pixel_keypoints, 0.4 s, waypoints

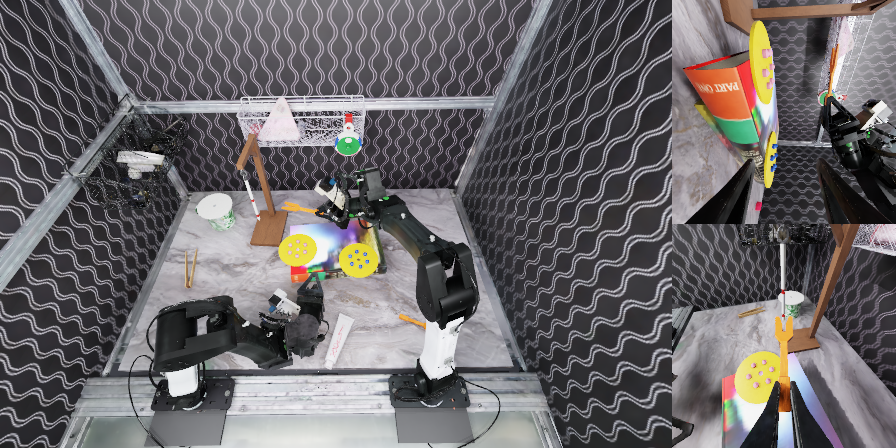R -47 -35 842, -87 7 50, 28 -75 60, 12. L -59 166 809, 11 -74 67, 0 -67 -74, 60. Camera 867, -1 -63 -78

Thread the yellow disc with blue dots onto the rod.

R521476500483486504485478496 L489650497497580508497601497
